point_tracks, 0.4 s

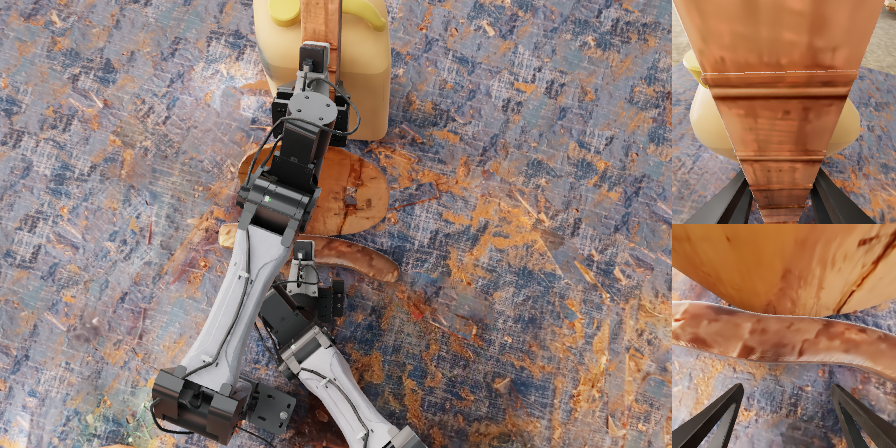R -55 100 1097, 2 -41 91, 100 3 -1, 92. L -22 -197 876, 15 -74 65, 99 13 -7, 51. Camera 1137, 0 -13 -99
0: (300.0, 316.5, 0.987)
1: (274.0, 278.7, 1.097)
2: (336.3, 280.9, 1.096)
10: (305.7, 141.4, 0.798)
11: (345.0, 89.4, 0.874)
12: (296.2, 83.7, 0.879)

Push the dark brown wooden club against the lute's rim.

0: (300.0, 317.1, 0.987)
1: (274.3, 279.9, 1.098)
2: (336.2, 282.0, 1.097)
10: (305.6, 141.4, 0.798)
11: (330.9, 87.7, 0.875)
12: (310.3, 85.3, 0.878)
